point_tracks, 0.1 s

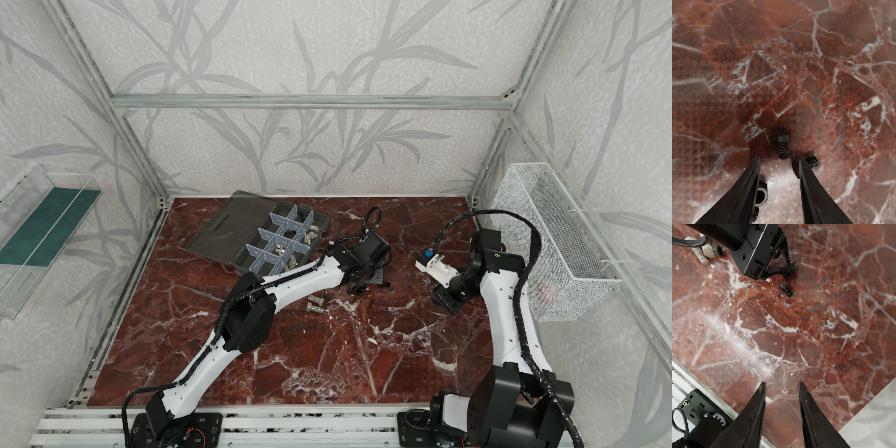R 248 178 805, -26 39 88, 72 -53 45, 31. L 108 143 978, 34 17 93, 94 3 -35, 37. Camera 888, 0 -64 -77
0: (467.7, 285.9, 0.699)
1: (431.2, 303.3, 0.794)
2: (443.3, 290.1, 0.817)
10: (361.4, 270.4, 0.867)
11: (381.6, 272.8, 0.968)
12: (363.0, 271.1, 0.988)

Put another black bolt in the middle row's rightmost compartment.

0: (467.6, 285.8, 0.699)
1: (431.2, 303.3, 0.794)
2: (443.2, 290.1, 0.817)
10: (362.7, 272.6, 0.882)
11: (382.5, 274.8, 0.983)
12: (363.7, 273.2, 1.003)
